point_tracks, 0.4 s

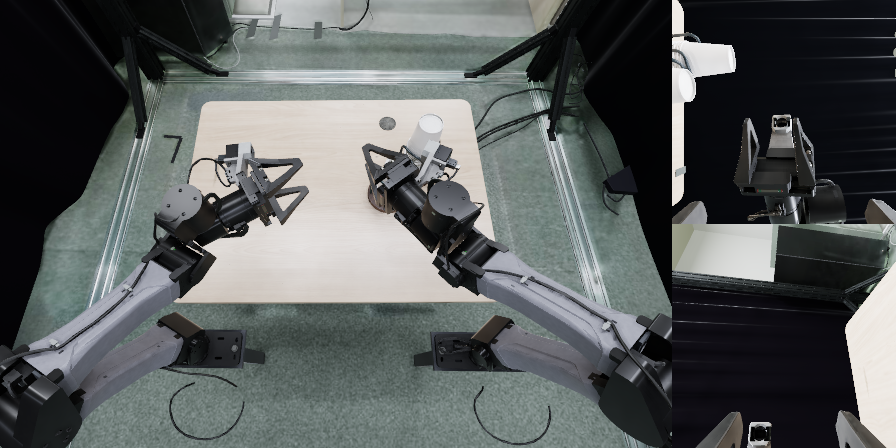R 63 -117 640, -56 -73 38, 15 37 92, 57. L -66 -78 612, 87 -47 15, -3 -34 -94, 92. Camera 837, -1 -38 -92
0: (414.2, 206.9, 0.595)
1: (370.0, 147.2, 0.605)
2: (372.3, 170.0, 0.675)
10: (234.0, 211.2, 0.594)
11: (293.0, 162.2, 0.560)
12: (301.4, 192.7, 0.665)

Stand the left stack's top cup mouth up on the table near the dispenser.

0: (429.8, 211.0, 0.602)
1: (377.0, 160.4, 0.623)
2: (392.9, 174.7, 0.693)
10: (233.9, 211.2, 0.594)
11: (293.0, 162.2, 0.559)
12: (301.4, 192.6, 0.665)
